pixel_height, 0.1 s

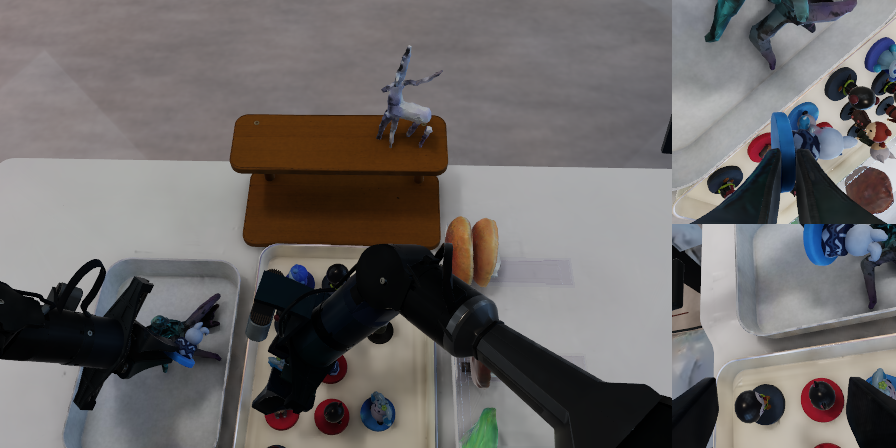R -101 719 249, -62 76 -18, 14 33 93, 67. L -236 735 287, 53 82 20, 47 -48 74, 8. Camera 866, -4 85 53, 100 4 0

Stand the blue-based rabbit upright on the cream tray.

R274366157497494516501 L182357143522513490492
